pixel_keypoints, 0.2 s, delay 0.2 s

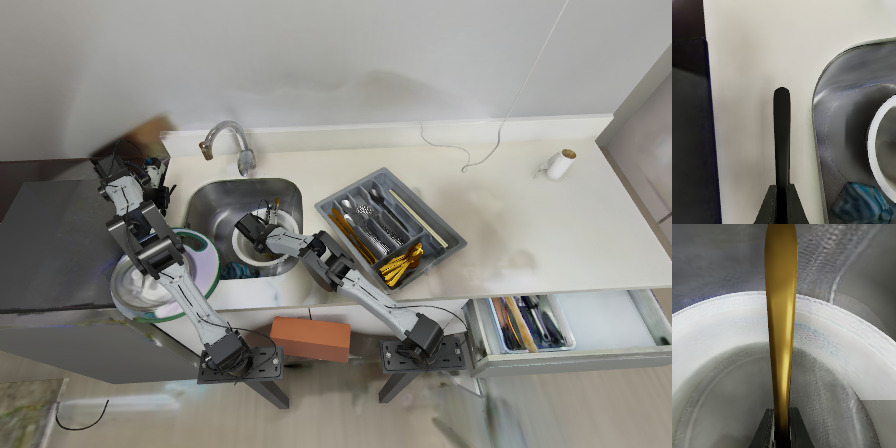R -226 22 1248, 0 -21 98, 99 12 3, 11. L -527 -75 1079, 7 2 100, 100 3 -7, 7. Camera 1122, 0 -55 -84

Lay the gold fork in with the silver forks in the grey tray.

R427504446430491450436493451 L308460464335466469329466468
